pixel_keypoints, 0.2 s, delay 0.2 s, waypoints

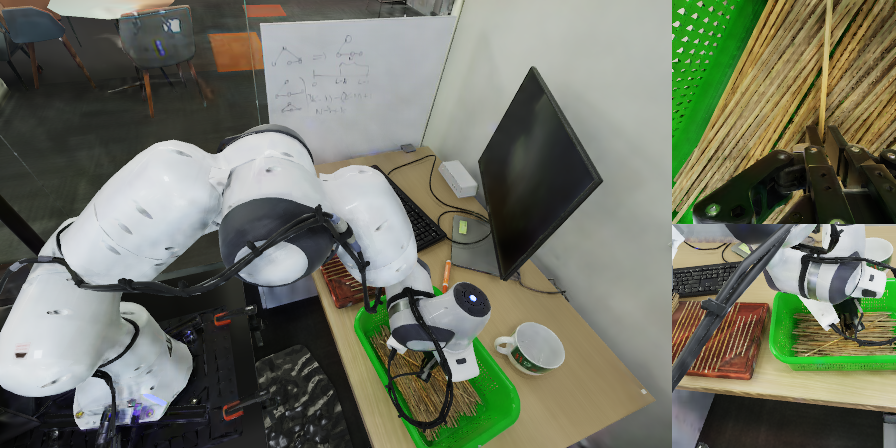R 225 364 826, -5 67 74, 55 -59 58, 12. Camera 875, 6 -67 -74

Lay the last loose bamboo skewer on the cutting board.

R603677472589711479592701471
